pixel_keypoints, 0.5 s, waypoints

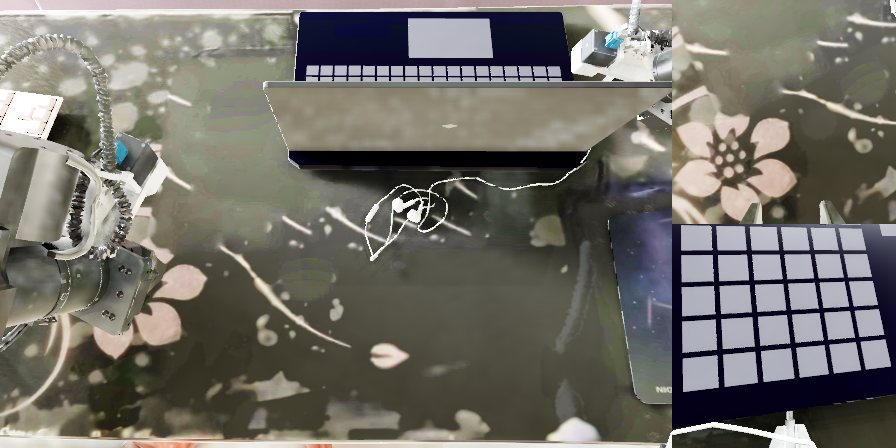R 323 -150 814, -56 17 81, 14 -95 29, 5. L -179 37 593, 26 -2 97, 89 39 -23, 31. Camera 691, -3 -45 -89

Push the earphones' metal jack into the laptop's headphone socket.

R843257502749330498748307496
